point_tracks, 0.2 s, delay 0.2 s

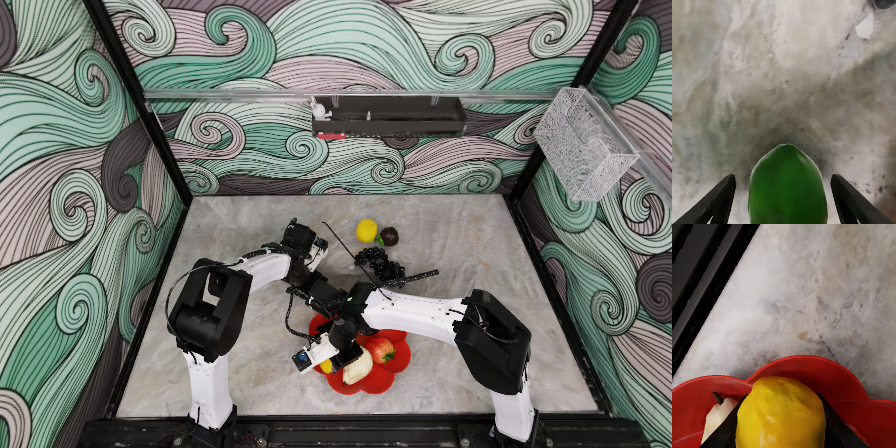R -16 321 820, -29 75 60, -55 -64 54, 50. L -77 167 983, 19 38 90, 83 42 -36, 77. Camera 883, 0 -64 -76
0: (344.6, 331.5, 0.748)
1: (337.4, 373.1, 0.801)
2: (321.3, 347.9, 0.838)
10: (296.4, 272.3, 0.874)
11: (323.0, 291.6, 0.966)
12: (295.3, 275.1, 1.000)

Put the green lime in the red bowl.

0: (344.6, 331.5, 0.749)
1: (339.1, 375.8, 0.798)
2: (319.9, 345.7, 0.843)
10: (296.5, 272.2, 0.874)
11: (317.1, 288.2, 0.973)
12: (300.9, 278.5, 0.993)
